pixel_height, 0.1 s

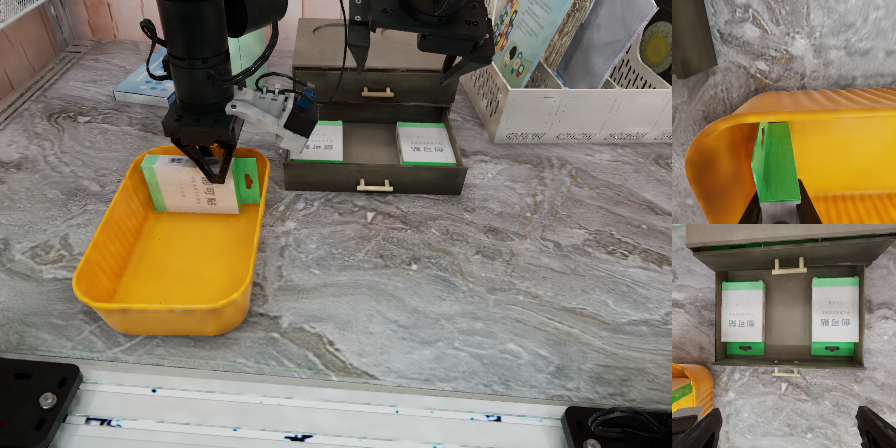R 77 218 472, -10 90 42, 99 10 1, 88. L -126 330 435, -1 100 -1, -2 -1 -100, 17. Camera 397, 2 69 73, 100 -3 0

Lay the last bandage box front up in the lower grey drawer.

R407057194502503500500 L215169072499500501495
